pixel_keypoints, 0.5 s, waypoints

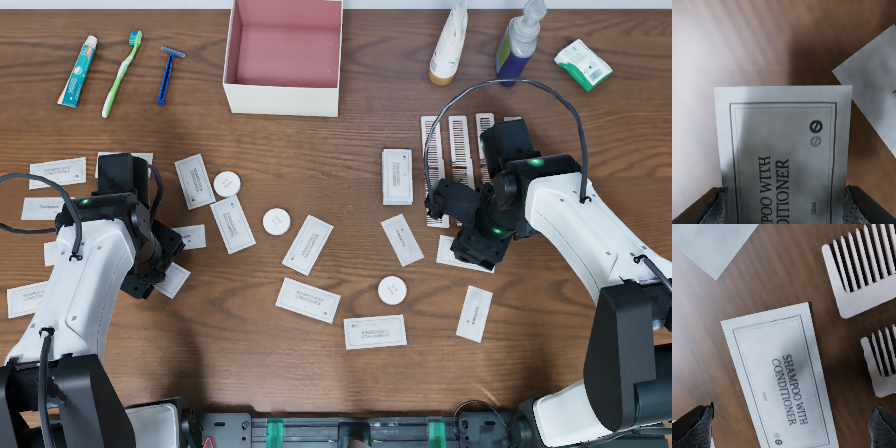R 208 24 878, -15 30 94, 44 -83 34, 63. L -272 66 843, -12 29 95, 50 -81 31, 46. Camera 891, 1 -32 -95

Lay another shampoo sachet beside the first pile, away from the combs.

R669503515631578511637500513 L358487501381493500352535507
